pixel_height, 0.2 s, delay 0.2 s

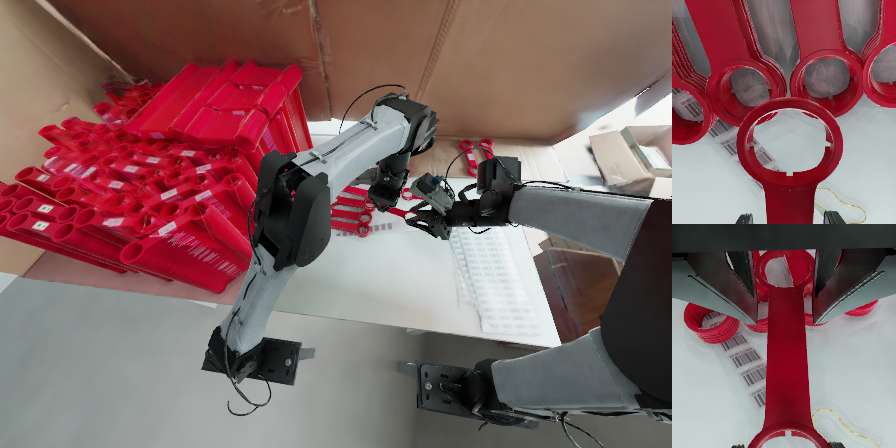R 155 484 291, -71 60 35, 46 2 89, 37. L 87 475 327, -1 100 0, 46 1 89, 32. Camera 551, -7 87 50, 100 8 0

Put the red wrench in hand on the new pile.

R414215068501500500463 L381202088500498499518
